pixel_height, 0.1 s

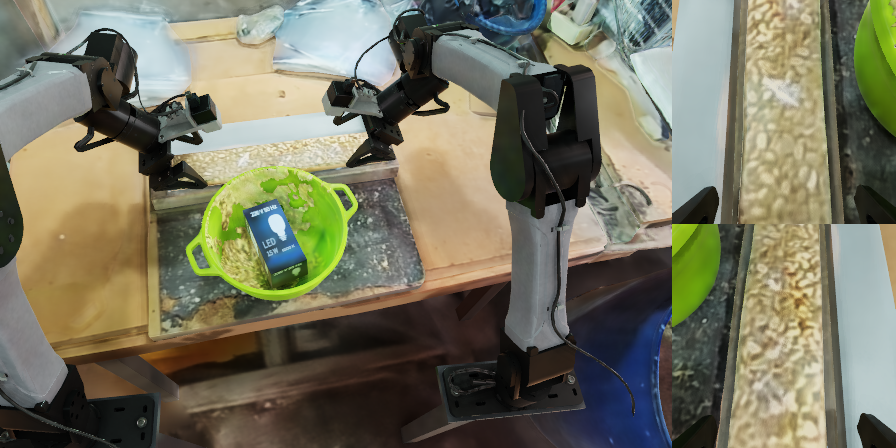R 51 650 523, -67 73 -12, -23 -5 97, 88. L -196 645 467, 59 80 12, 19 1 -98, 88. Camera 736, 4 88 48, 100 -5 0

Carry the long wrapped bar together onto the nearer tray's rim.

R365118150504502495499 L171140152504499507501
